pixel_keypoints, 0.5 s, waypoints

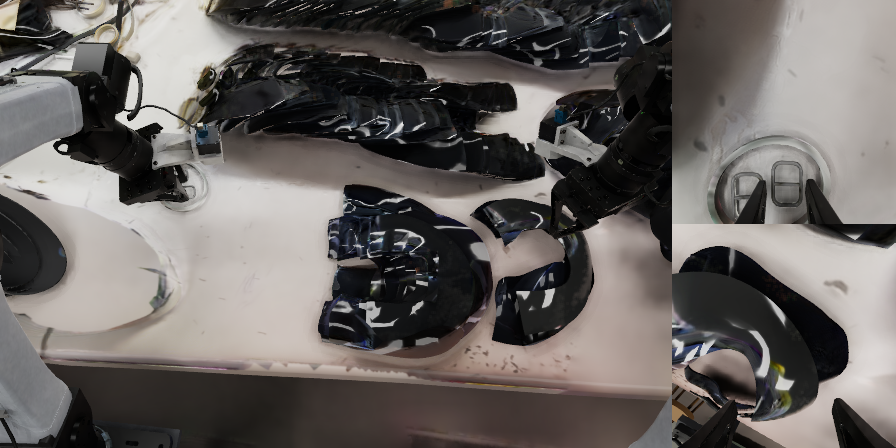R 320 -4 728, -18 58 79, 85 -31 42, 70. L -227 -53 792, 34 32 88, 17 90 -39, 30. Camera 723, 2 -41 -91

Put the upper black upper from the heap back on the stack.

R791410520713512512751487515 L284390483344462489342420485
